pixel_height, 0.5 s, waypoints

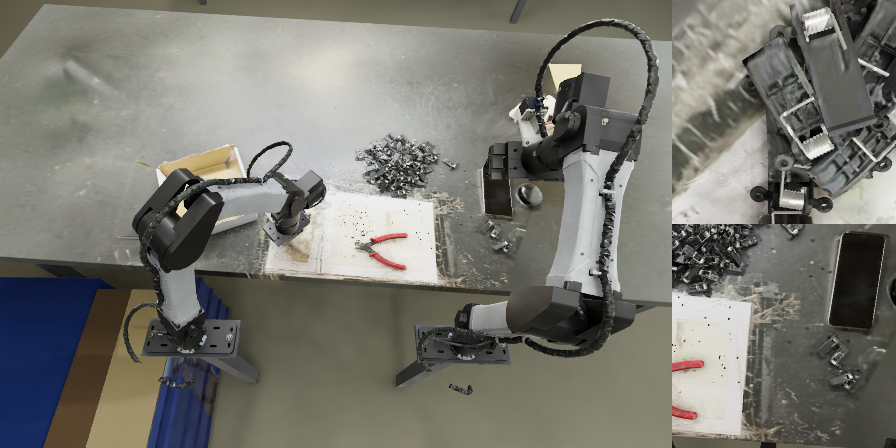R 357 564 442, -1 89 45, 100 1 0, 93. L -113 856 440, -12 98 13, 74 0 67, 14. Camera 872, 2 87 49, 100 -2 0

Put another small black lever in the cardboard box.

R511170308 L291241019499500500488
